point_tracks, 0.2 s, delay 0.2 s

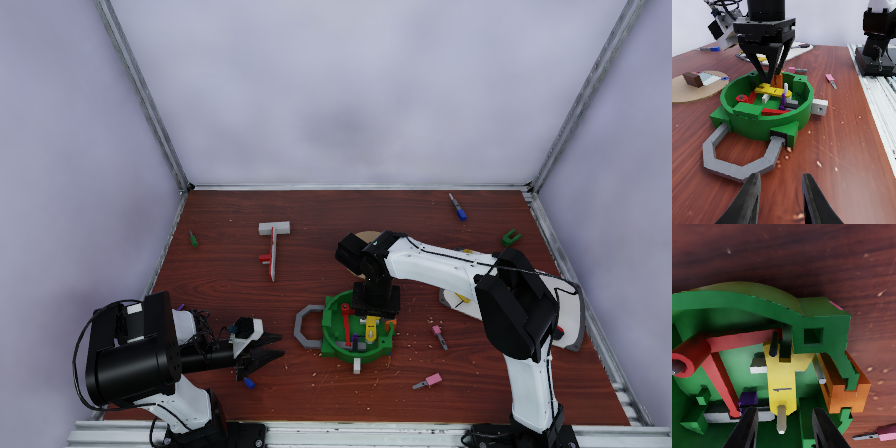R 87 214 870, 0 67 75, 99 8 -8, 36. L -127 264 809, 95 -3 32, 25 72 -65, 32. Camera 862, -2 -66 -75
0: (377.4, 288.2, 0.780)
1: (361.4, 314.8, 0.872)
2: (385.3, 317.3, 0.868)
10: (219.2, 354.3, 0.770)
11: (279.0, 357.7, 0.792)
12: (275.6, 335.3, 0.825)

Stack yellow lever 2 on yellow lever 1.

0: (399.3, 258.1, 0.789)
1: (379.1, 284.8, 0.884)
2: (401.8, 293.1, 0.871)
10: (219.2, 354.3, 0.770)
11: (279.0, 357.6, 0.792)
12: (275.6, 335.3, 0.825)
